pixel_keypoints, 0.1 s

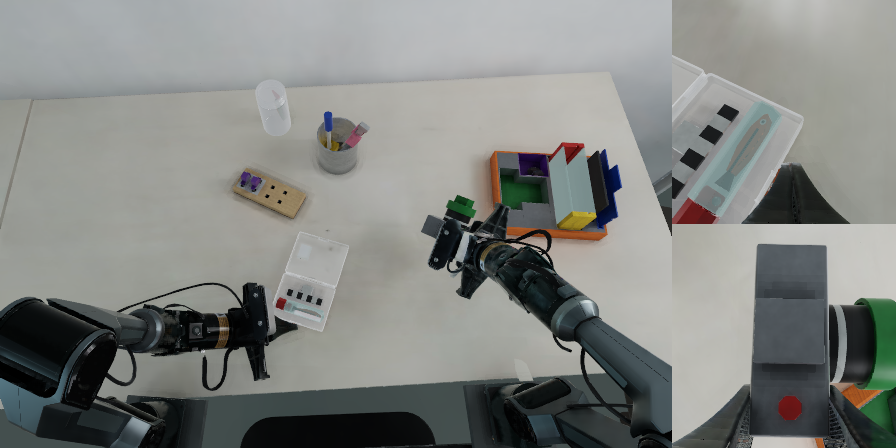R 237 31 797, -5 -17 98, 35 -92 -15, 36. L -85 189 807, 75 11 65, 18 91 -37, 0. Camera 860, -1 -39 -92

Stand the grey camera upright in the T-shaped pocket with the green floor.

R666533500640521497646508505 L394661498455665495454649496
